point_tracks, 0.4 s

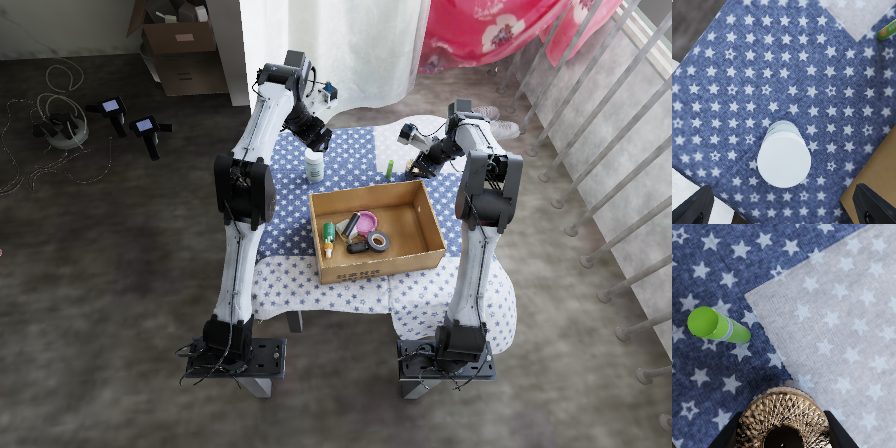R 224 -160 1106, -44 23 87, 50 -73 46, 49. L -62 -217 1002, 24 28 93, 70 61 -36, 89. Camera 901, 2 -52 -85
0: (444.5, 150.2, 1.002)
1: (410.3, 175.4, 1.090)
2: (420.4, 159.0, 1.122)
10: (296.0, 113.8, 0.891)
11: (326.6, 150.7, 0.983)
12: (297.4, 127.8, 1.022)

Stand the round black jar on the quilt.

0: (442.5, 153.8, 1.012)
1: (412.2, 173.4, 1.111)
2: (416.0, 167.2, 1.123)
10: (296.0, 113.8, 0.891)
11: (326.6, 150.7, 0.983)
12: (297.3, 127.8, 1.022)
